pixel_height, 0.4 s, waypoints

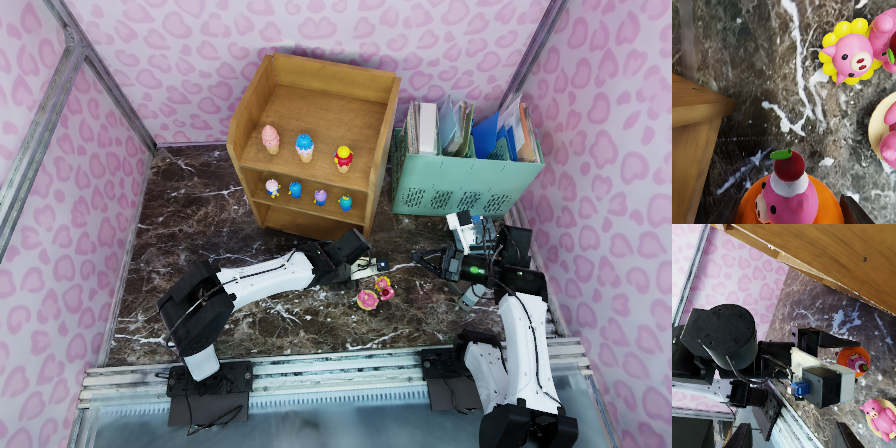R 175 734 313, -90 26 35, 39 84 37, 42. L 28 898 345, 30 90 32, 10 30 -95, 52. Camera 972, -1 88 47, 100 1 0

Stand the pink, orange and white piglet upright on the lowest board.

R420257238500500500499 L346261102533467465459
